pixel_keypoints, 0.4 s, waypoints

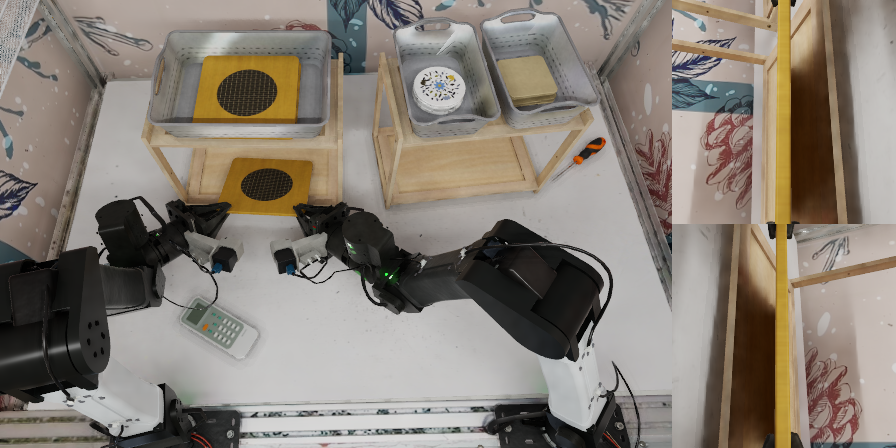R -64 -25 827, -70 -50 50, 1 -72 -70, 6. L -200 -27 826, 67 -50 55, -2 73 69, 6. Camera 808, 0 -44 -90

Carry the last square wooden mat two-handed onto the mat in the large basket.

R519564427468510431467497434 L326562434389509434387495438
